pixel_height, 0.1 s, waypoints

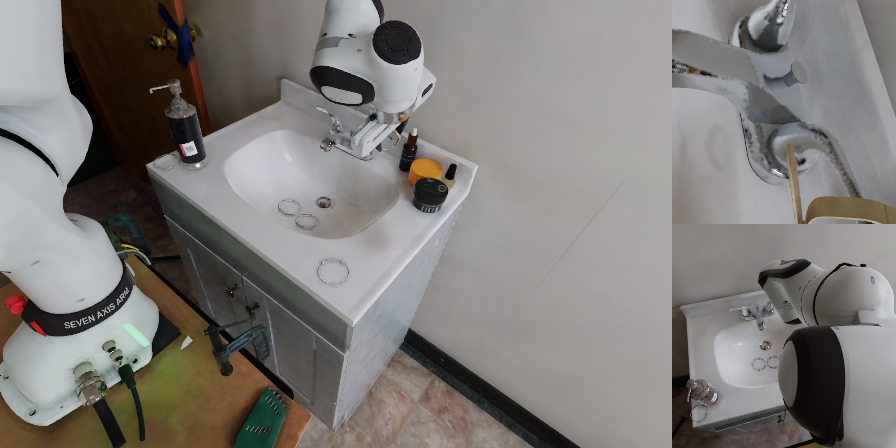R 149 448 717, 16 82 55, 70 -49 52, 56. Camera 534, 5 72 69, 100 -6 0

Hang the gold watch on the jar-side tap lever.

R391138081513481502495
